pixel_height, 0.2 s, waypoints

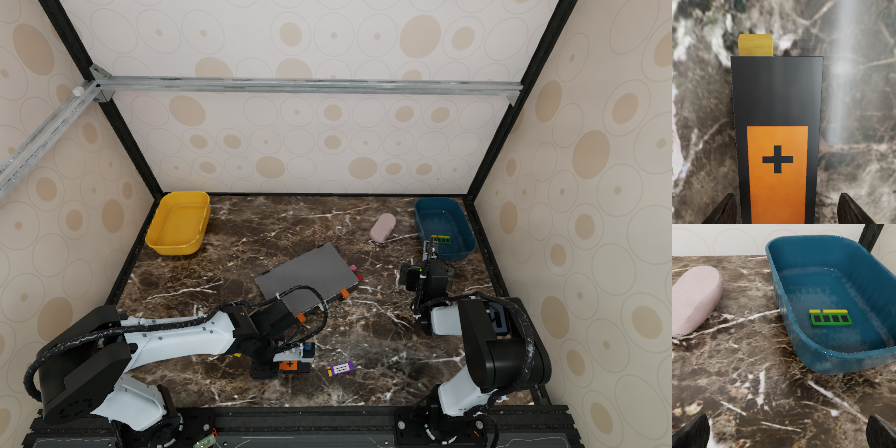R 271 792 517, 19 44 88, 98 -9 -17, 93. L -125 851 261, 23 97 0, 5 -1 -100, 57. Camera 875, 2 76 65, 100 -2 0

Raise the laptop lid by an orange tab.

R425266083 L280357053501490500501
